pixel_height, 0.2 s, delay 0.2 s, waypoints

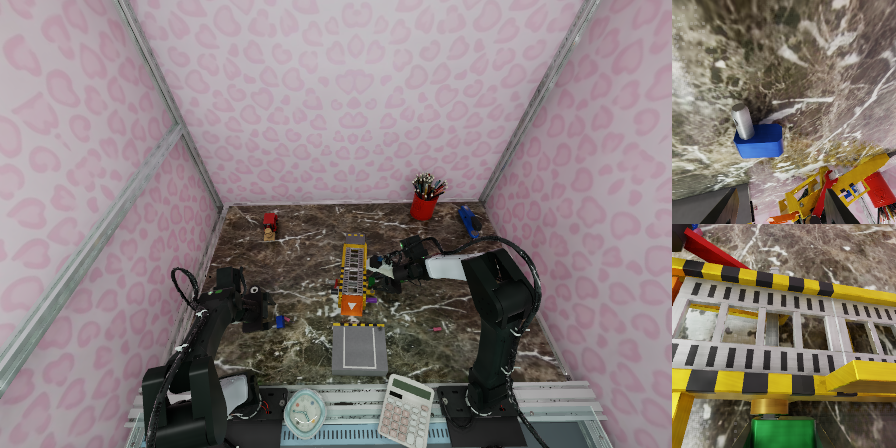R 113 847 466, -78 63 7, 10 1 100, 38. L -205 806 340, 43 86 28, -10 -26 96, 54. Camera 876, -1 76 65, 100 2 0

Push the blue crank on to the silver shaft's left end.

R373282029500501500488 L274318059494498499501
